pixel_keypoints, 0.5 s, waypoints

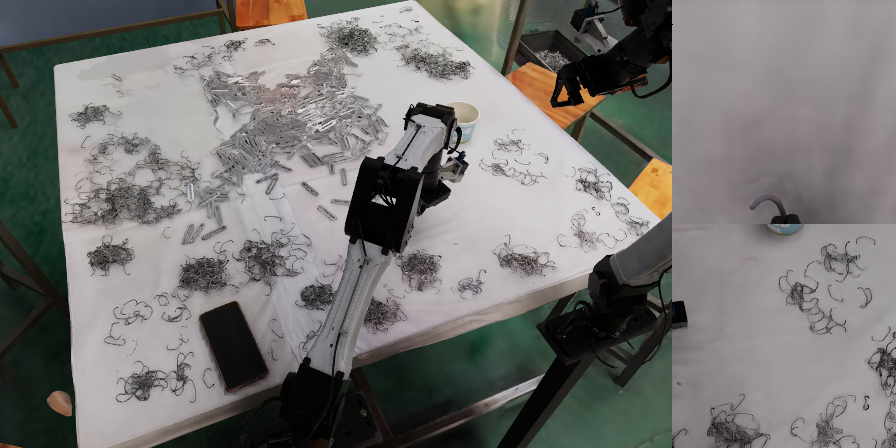R 426 -226 911, -18 23 96, 93 -27 24, 95. L 177 -28 1116, 2 62 78, 57 63 -52, 3. Camera 847, 0 -67 -74

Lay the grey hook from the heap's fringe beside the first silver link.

R790254500 L588430510585493508580486505
